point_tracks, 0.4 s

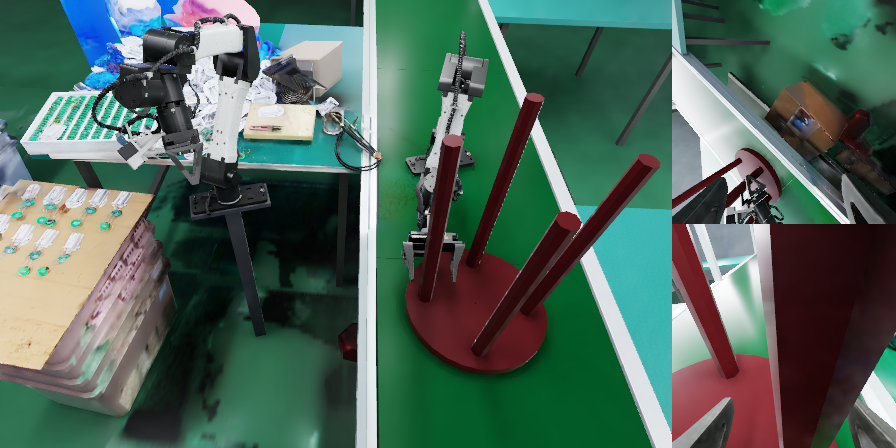R 200 109 912, -9 85 -51, -99 -4 11, 80. L -283 -93 870, 21 95 25, -35 -17 92, 80. Camera 867, 2 -66 -75
0: (431.2, 227.0, 0.973)
1: (457.5, 277.9, 0.906)
2: (408.2, 275.6, 0.917)
10: (174.1, 115.7, 0.840)
11: (191.3, 175.3, 0.916)
12: (193.7, 178.7, 0.823)

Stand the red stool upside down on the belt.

0: (431.9, 220.9, 0.975)
1: (458.1, 271.1, 0.907)
2: (408.9, 268.9, 0.918)
10: (174.1, 115.8, 0.840)
11: (191.4, 175.3, 0.916)
12: (193.7, 178.8, 0.824)
